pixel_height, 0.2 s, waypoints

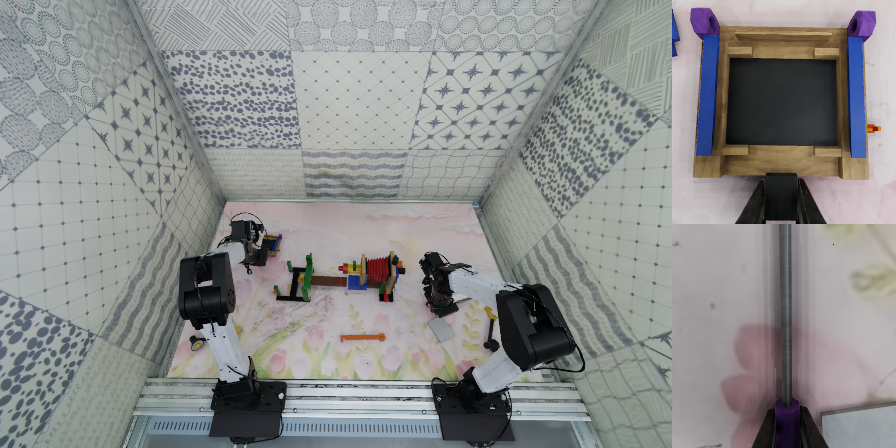R 343 891 348, 21 98 4, 30 -2 -95, 14. L -288 889 542, 6 90 44, 99 0 -13, 20. Camera 906, 0 78 62, 100 0 0

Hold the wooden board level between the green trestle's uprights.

R452315064492497481486 L260254055502534503480
